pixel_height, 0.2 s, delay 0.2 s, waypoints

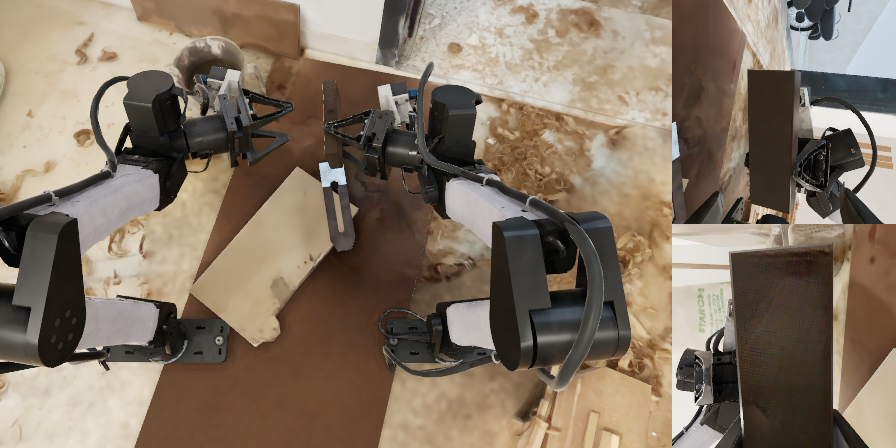R 6 627 346, -92 23 31, 21 97 -10, 46. L -75 607 358, 93 18 31, 16 -98 11, 68. Camera 780, 1 95 31, 100 -1 0

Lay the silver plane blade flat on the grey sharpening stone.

R348134167519489485454 L279131172507497525500
